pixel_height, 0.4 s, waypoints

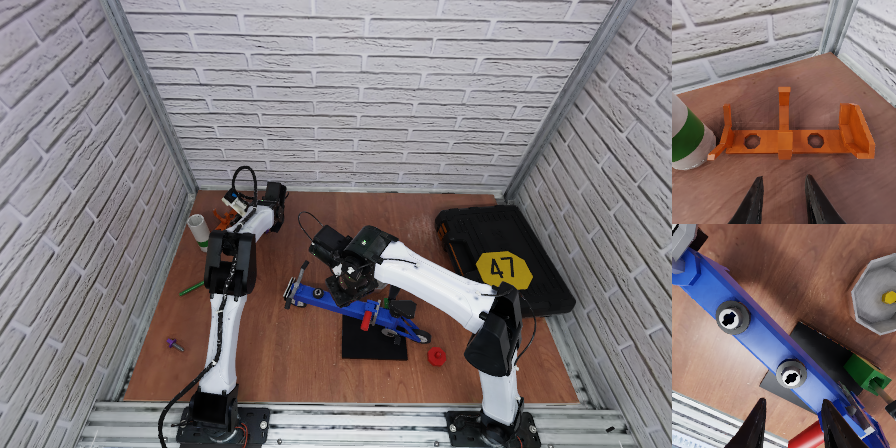R 41 725 367, -7 98 17, 89 -2 46, 39. L -310 840 687, -80 50 34, 39 0 92, 29. Camera 891, 1 78 63, 100 -2 0

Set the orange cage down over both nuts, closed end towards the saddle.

R347295162498499498499 L233221039500500500499
